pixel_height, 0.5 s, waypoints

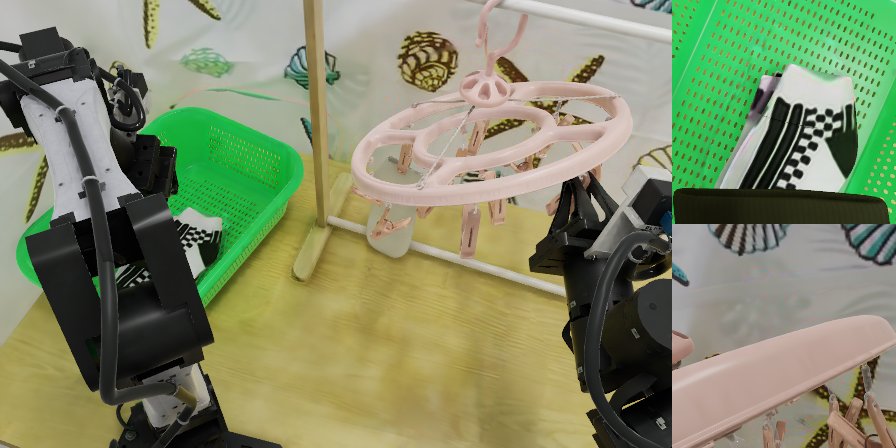R 247 454 425, 3 -21 98, 98 21 1, 13. L -240 591 545, 12 91 40, 99 -8 -12, 79. Camera 780, 1 77 63, 100 -1 0

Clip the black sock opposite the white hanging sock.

R545211309495499493496 L146163248534495488494
